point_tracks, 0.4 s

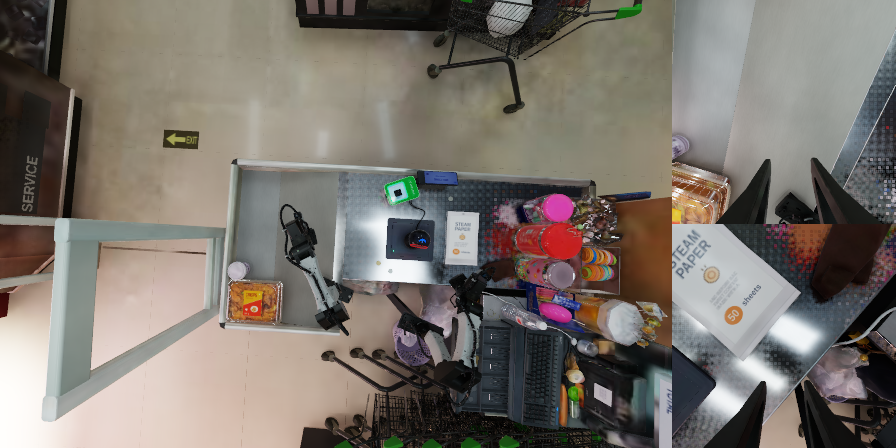R 567 252 1212, 35 -20 92, 61 79 -6, 38. L -139 47 1171, -8 -20 98, 97 -24 3, 40. Camera 1308, 0 -4 -100
0: (463.4, 291.0, 1.102)
1: (456.9, 274.4, 1.214)
2: (465.0, 284.6, 1.211)
10: (303.4, 241.8, 1.054)
11: (311.1, 233.0, 1.172)
12: (297.7, 236.4, 1.170)

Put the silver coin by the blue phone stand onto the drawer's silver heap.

0: (461.8, 258.4, 1.125)
1: (457.3, 240.7, 1.225)
2: (467.0, 249.3, 1.223)
10: (301.7, 241.1, 1.048)
11: (310.4, 232.3, 1.166)
12: (296.9, 235.1, 1.165)
